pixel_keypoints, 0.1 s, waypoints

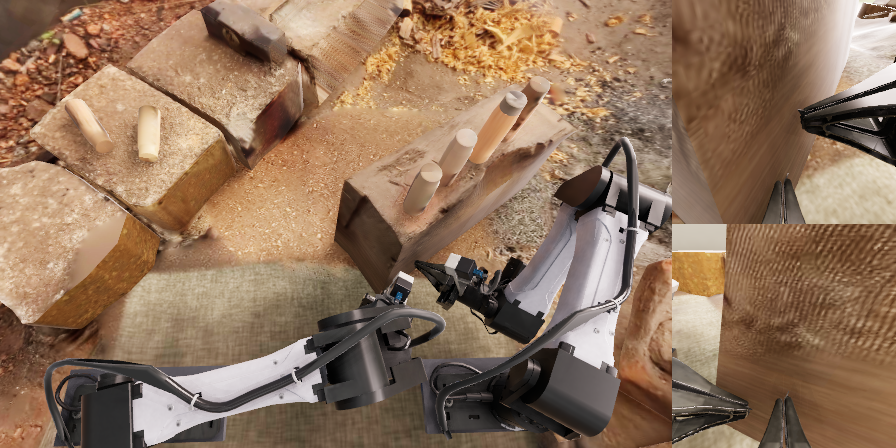R 176 87 736, -84 -45 29, 53 -79 30, 0. L 132 121 754, 44 -69 58, 89 44 -15, 0. Camera 784, 1 -37 -93

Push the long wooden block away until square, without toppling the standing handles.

R639607500582569501585557501
